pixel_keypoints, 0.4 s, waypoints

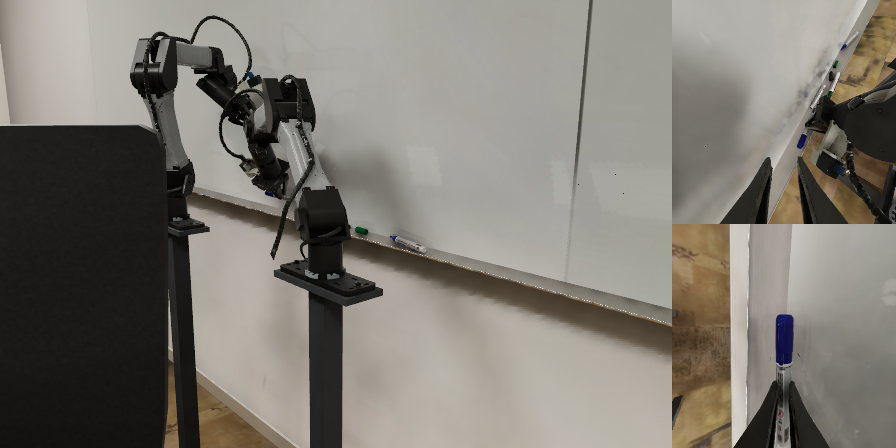R -154 -83 1601, 22 62 75, 58 -70 41, 13. L -222 -279 1626, 75 66 2, -29 37 -88, 28. Camera 330, 0 -98 -22

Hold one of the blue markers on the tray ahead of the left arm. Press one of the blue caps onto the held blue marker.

R436416503447466501453459498 L387313506415360511420356506
